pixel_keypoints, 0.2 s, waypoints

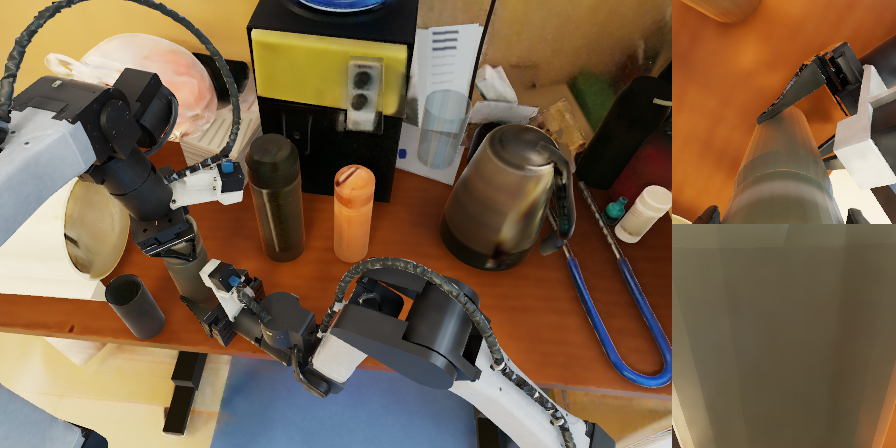R -214 99 751, -84 -44 33, 55 -67 50, 61. L -208 19 651, 19 53 83, 36 75 -56, 58. Camera 715, 1 -60 -80

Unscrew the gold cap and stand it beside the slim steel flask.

R425652503354617513380575499 L306450493362540515338500489
